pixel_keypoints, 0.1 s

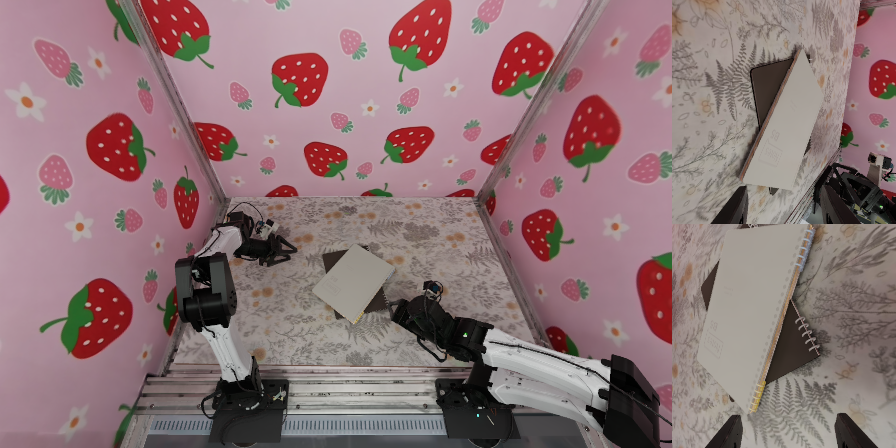R 186 257 806, -36 -2 93, 78 54 31, 60. L -153 99 901, 82 20 54, 55 -56 -62, 48. Camera 887, -1 -63 -77

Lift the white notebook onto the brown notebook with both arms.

R590649496552616492573636499 L419536500460536497449552503
